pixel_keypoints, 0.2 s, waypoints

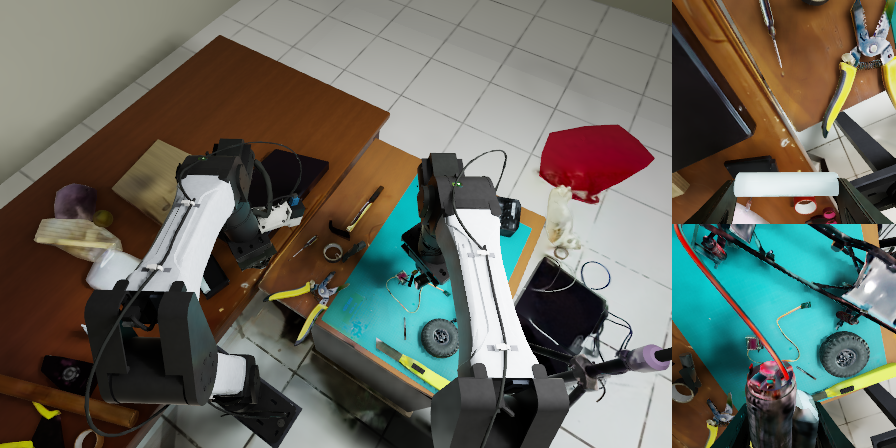R 169 77 681, 11 45 89, 56 71 -42, 43. L -157 49 729, 5 47 88, 49 76 -44, 70. Camera 784, 0 -48 -88

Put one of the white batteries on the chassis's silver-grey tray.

R628505501611528499627563505 L422497482447565489429517482
